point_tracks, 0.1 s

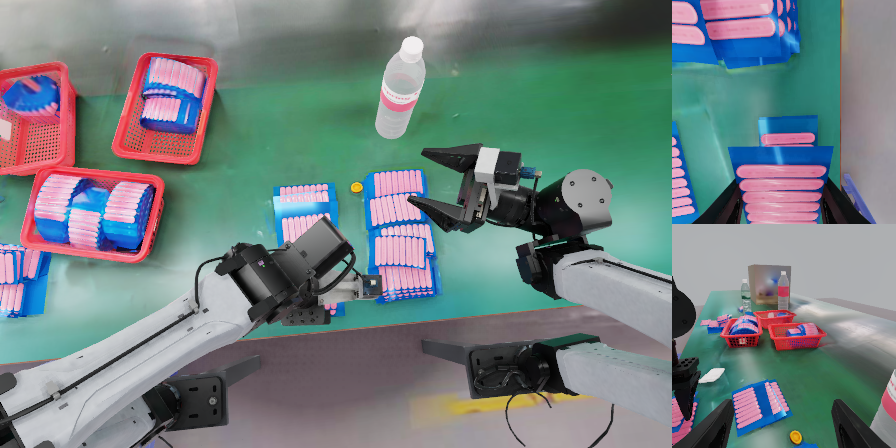R 124 -67 541, -95 -31 6, 31 -92 22, 71. L -26 117 636, 26 25 93, 2 96 -26, 54. Camera 700, 0 -26 -97
0: (506.1, 202.6, 0.534)
1: (415.0, 206.2, 0.531)
2: (431.9, 148.5, 0.552)
10: (294.6, 287.2, 0.524)
11: (320.6, 316.9, 0.627)
12: (320.2, 271.8, 0.646)

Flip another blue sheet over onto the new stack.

0: (504.2, 205.3, 0.544)
1: (414.1, 205.7, 0.543)
2: (432.4, 151.1, 0.567)
10: (299.5, 289.6, 0.528)
11: (318.8, 316.7, 0.633)
12: (316.7, 274.8, 0.651)
